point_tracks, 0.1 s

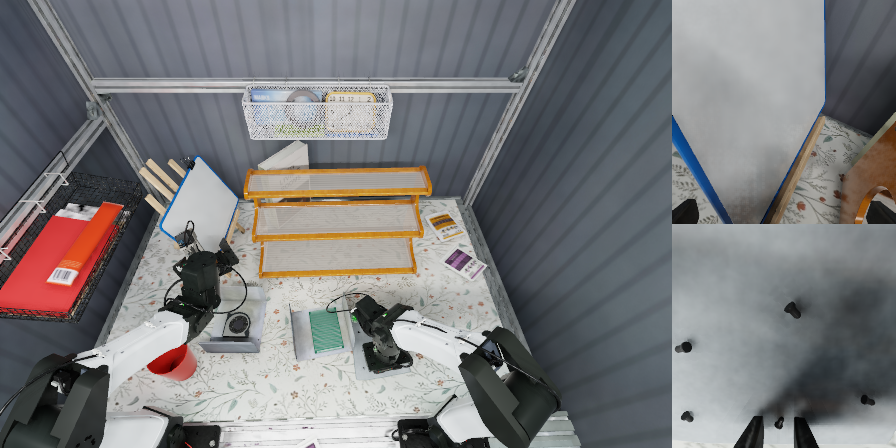R 121 365 822, 2 67 74, 98 -16 13, 18. L -338 67 832, -32 -53 79, 90 -42 9, 92. Camera 880, 1 -64 -77
0: (387.7, 347.3, 0.733)
1: (375.7, 366.8, 0.819)
2: (389.8, 363.6, 0.824)
10: (207.0, 279.9, 0.737)
11: (227.1, 240.5, 0.837)
12: (186.8, 258.7, 0.827)

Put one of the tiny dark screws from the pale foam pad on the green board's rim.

0: (387.1, 345.8, 0.736)
1: (375.2, 365.2, 0.823)
2: (389.3, 362.1, 0.827)
10: (207.0, 279.9, 0.737)
11: (227.1, 240.4, 0.837)
12: (186.8, 258.6, 0.827)
